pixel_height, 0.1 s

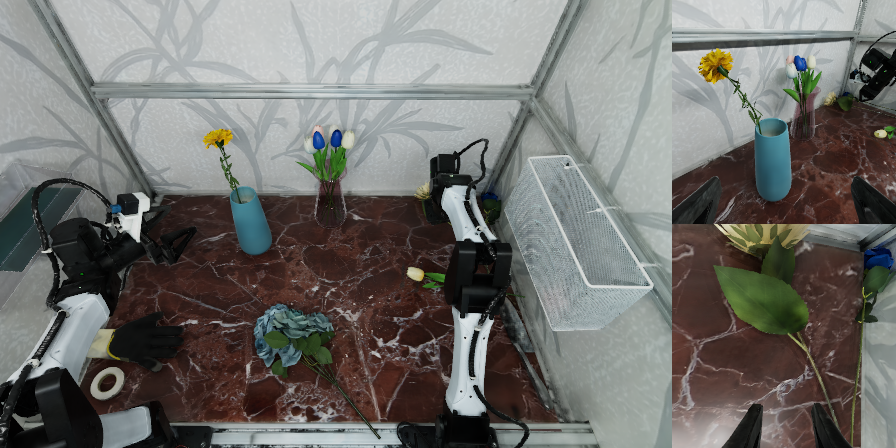R 317 774 667, 31 88 37, 95 -32 -2, 32. L -344 586 494, 65 10 76, 76 -2 -65, 95. Camera 885, 0 77 64, 100 0 0

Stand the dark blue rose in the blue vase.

R459223099490514488501 L177221299500500500501
